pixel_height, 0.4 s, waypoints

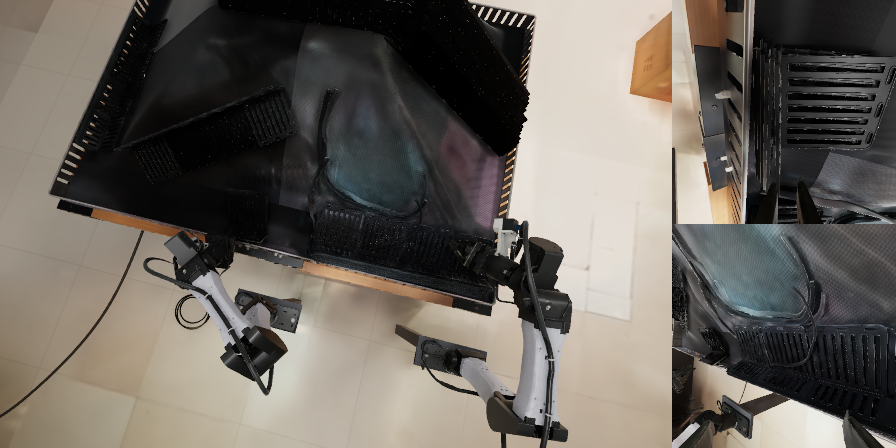R 322 820 114, -52 65 55, 73 67 -11, 80. L -319 984 160, 17 83 54, 4 -55 83, 11. Camera 1134, 0 98 21, 100 0 0

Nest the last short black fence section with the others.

R463248315500500500501 L229239158502501502499
